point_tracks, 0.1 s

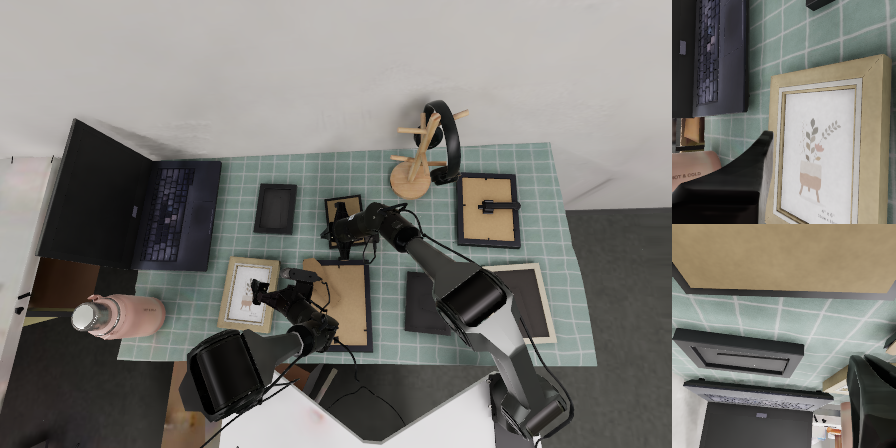R -26 31 854, -58 19 79, 7 98 -18, 0. L -161 160 823, -59 -27 76, 72 26 65, 97. Camera 893, -9 -27 -96
0: (354.7, 227.8, 0.759)
1: (326.1, 232.0, 0.856)
2: (326.6, 239.5, 0.852)
10: (296.3, 309.0, 0.731)
11: (291.3, 289.9, 0.860)
12: (252.6, 283.7, 0.785)

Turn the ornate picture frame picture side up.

0: (354.7, 227.8, 0.759)
1: (326.1, 232.1, 0.856)
2: (326.6, 239.6, 0.852)
10: (295.3, 310.9, 0.728)
11: (289.6, 292.1, 0.857)
12: (250.6, 286.2, 0.780)
